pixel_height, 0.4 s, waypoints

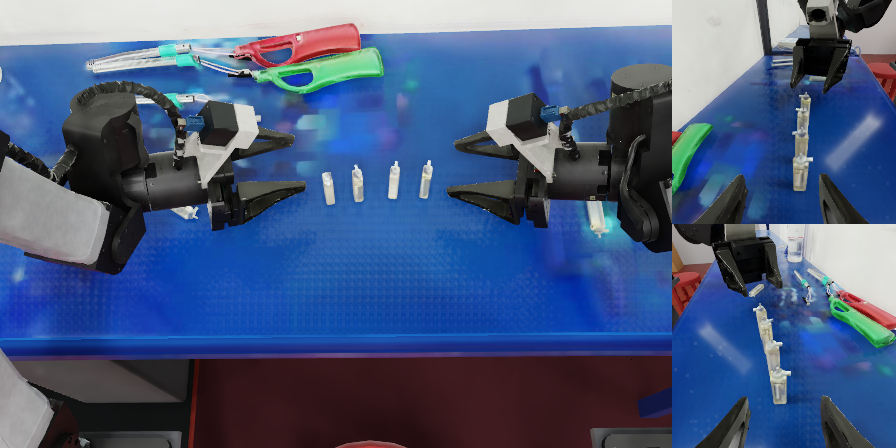R 103 639 329, -94 29 20, 21 0 98, 53. L -79 627 333, 95 20 23, 23 4 -97, 53. Camera 702, -4 92 39, 100 5 0

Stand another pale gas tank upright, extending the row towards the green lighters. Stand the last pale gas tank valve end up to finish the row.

R515173080477539481501 L249176081505491541501
